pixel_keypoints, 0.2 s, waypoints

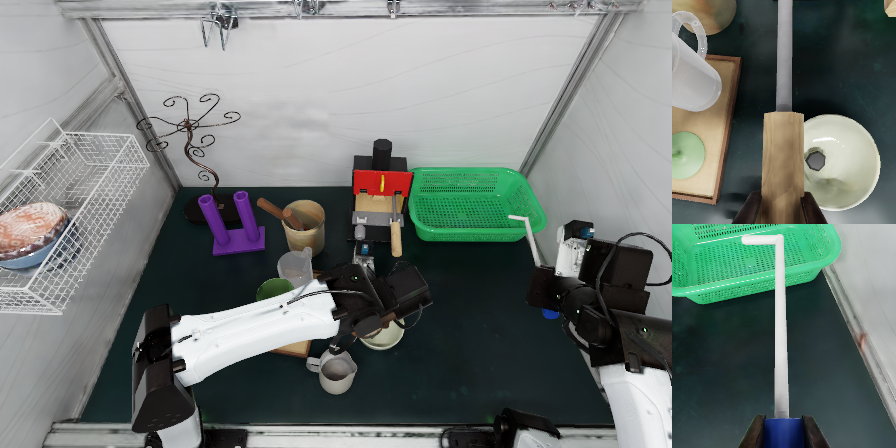R 385 101 608, 20 -11 97, 97 18 -17, 22. L 45 154 656, 2 10 99, 100 8 -3, 22. Camera 792, -1 -65 -76

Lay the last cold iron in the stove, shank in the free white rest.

R739614500700579497712582503 L529626495533612496522610496
